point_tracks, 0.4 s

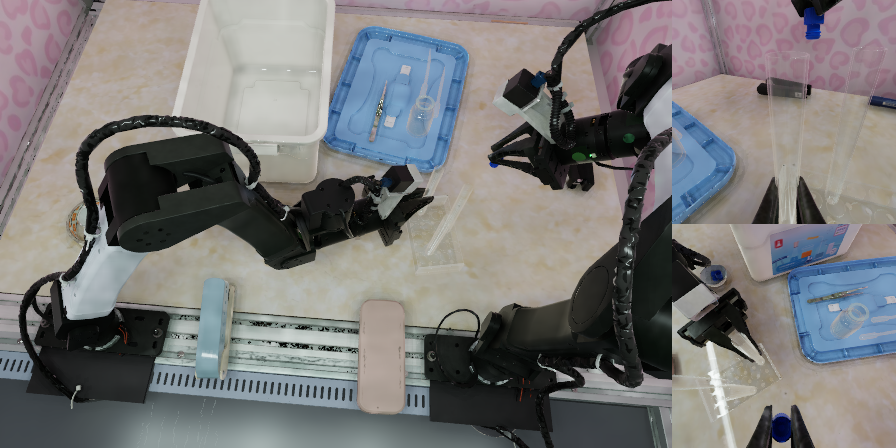R 233 -101 616, -64 2 76, 43 -82 38, 14. L 145 -45 712, 92 -29 24, 37 85 -38, 13. Camera 704, 0 -41 -91
0: (591.1, 139.4, 0.524)
1: (495.6, 162.5, 0.609)
2: (502.4, 144.6, 0.622)
10: (357.8, 218.1, 0.683)
11: (428.4, 205.4, 0.706)
12: (419.5, 188.8, 0.718)

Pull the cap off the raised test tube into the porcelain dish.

0: (591.3, 139.2, 0.523)
1: (497.1, 158.6, 0.611)
2: (501.2, 148.0, 0.619)
10: (357.2, 218.3, 0.683)
11: (426.1, 202.0, 0.708)
12: (420.8, 192.0, 0.716)
